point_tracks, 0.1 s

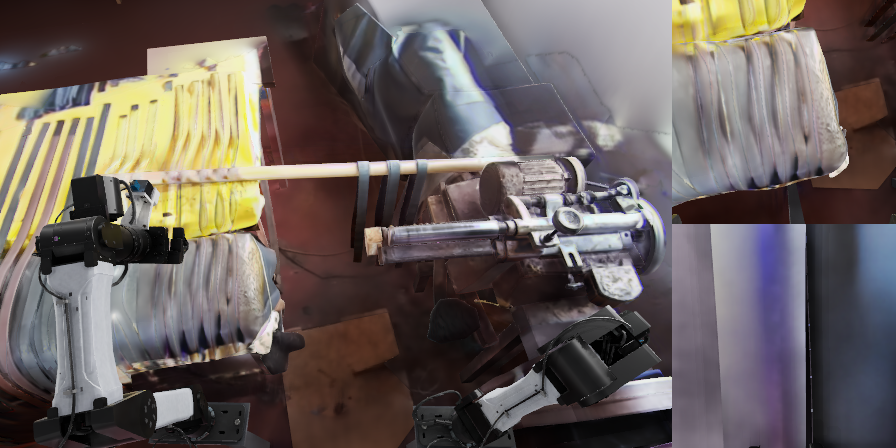R 598 328 957, 34 42 84, 11 87 -48, 23. L -345 43 772, 4 8 100, 100 1 -4, 95. Camera 974, -2 -55 -83
0: (590.8, 351.0, 0.856)
1: (577.3, 349.2, 0.967)
2: (584.4, 367.5, 0.946)
10: (125.6, 244.0, 0.652)
11: (189.2, 246.2, 0.769)
12: (132.1, 245.5, 0.774)

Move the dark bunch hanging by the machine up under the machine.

0: (591.4, 350.9, 0.855)
1: (580.4, 353.5, 0.961)
2: (583.7, 362.0, 0.951)
10: (125.6, 244.0, 0.652)
11: (189.2, 246.1, 0.769)
12: (132.1, 245.5, 0.774)
